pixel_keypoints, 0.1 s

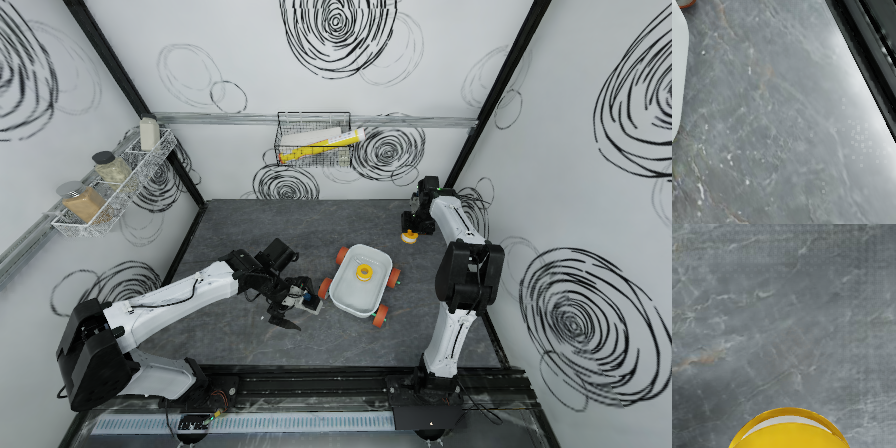R 274 24 849, -4 38 92, 99 11 0, 57. L -85 240 640, 56 66 50, -38 74 -56, 89. Camera 802, 1 -64 -77

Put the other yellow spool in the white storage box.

R576502442559526443570527442 L436601516456669494476609510
